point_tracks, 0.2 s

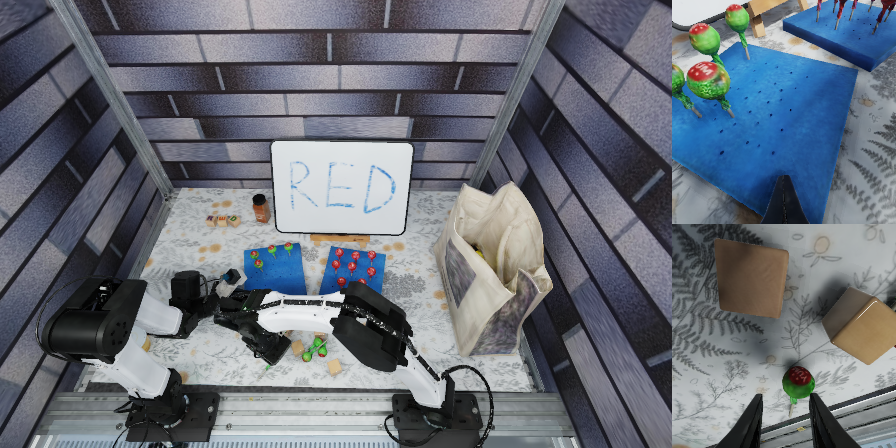R -165 326 811, -5 64 76, 83 45 -33, 35. L -253 203 927, 68 -10 73, 60 64 -47, 0. Camera 873, 0 -64 -77
0: (264.9, 334.8, 0.719)
1: (262.3, 346.5, 0.820)
2: (279.0, 359.4, 0.802)
10: (208.1, 306.0, 0.840)
11: (250.0, 296.7, 0.922)
12: (246.8, 291.5, 0.932)

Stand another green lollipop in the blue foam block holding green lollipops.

0: (267.0, 338.7, 0.734)
1: (266.1, 351.4, 0.834)
2: (282.5, 363.4, 0.814)
10: (208.3, 309.4, 0.841)
11: (249.9, 301.5, 0.925)
12: (246.6, 296.5, 0.935)
